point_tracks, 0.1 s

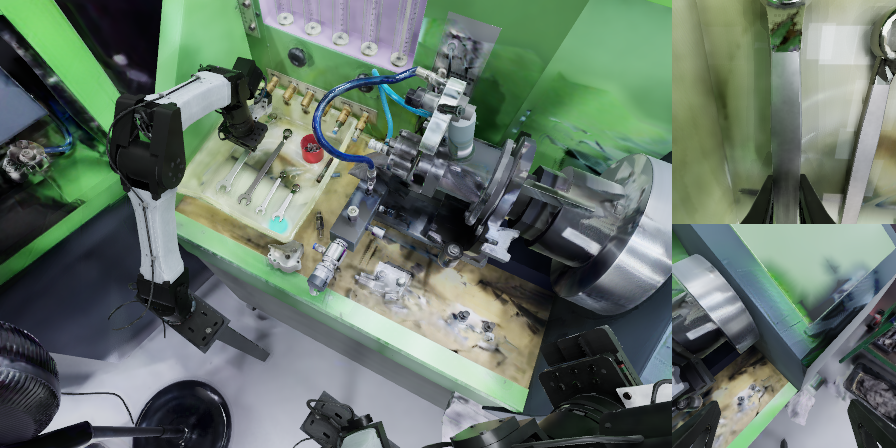R 286 166 367, 77 1 64, 32 87 -39, 95. L -221 -199 990, -1 32 95, 89 43 -14, 19. Camera 853, 0 -41 -91
0: (592.1, 442.4, 0.291)
1: (600.2, 338.8, 0.390)
2: (674.6, 464.1, 0.345)
10: (239.9, 119.7, 0.876)
11: (256.7, 149.8, 0.987)
12: (243.8, 143.7, 0.993)

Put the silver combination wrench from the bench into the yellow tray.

0: (592.3, 442.3, 0.291)
1: (600.4, 338.6, 0.389)
2: (674.9, 463.9, 0.345)
10: (242.2, 124.6, 0.893)
11: (255.2, 152.4, 1.005)
12: (248.7, 149.2, 1.007)
